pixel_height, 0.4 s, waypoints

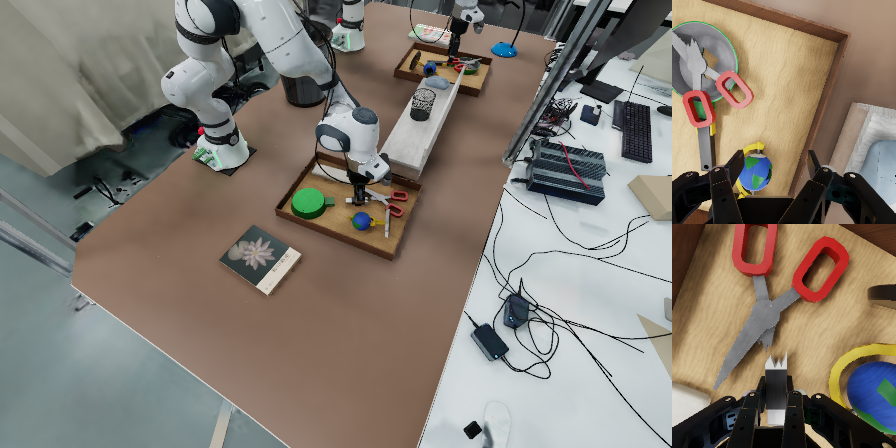R 69 846 693, 0 100 0, 5 0 -100, 24. L 534 742 1481, -1 100 0, -18 0 -98, 75. Camera 866, -1 82 57, 100 1 0

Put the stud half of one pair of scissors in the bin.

R358200021500500500476 L457047112500472502501
